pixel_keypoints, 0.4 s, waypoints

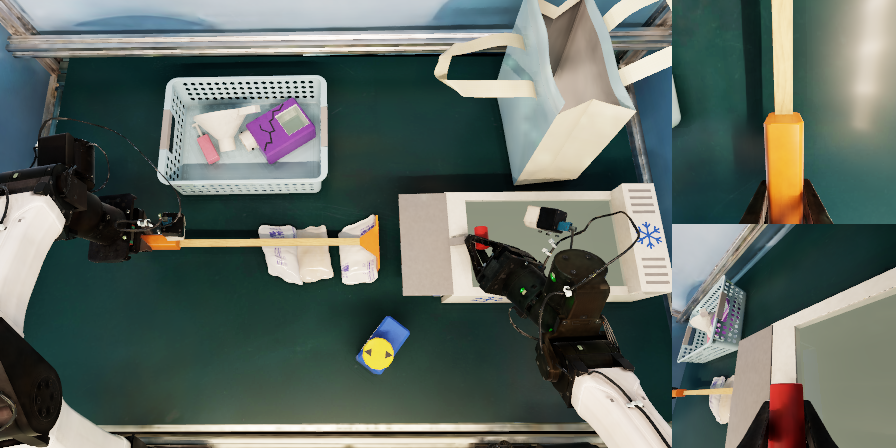R 226 32 768, -44 -56 70, 75 19 63, 20. L -325 28 817, 23 27 94, 1 96 -28, 22. Camera 853, -1 -29 -96

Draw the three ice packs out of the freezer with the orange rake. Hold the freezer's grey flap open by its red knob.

R701602497643523503650526487 L263498503313536504314520497
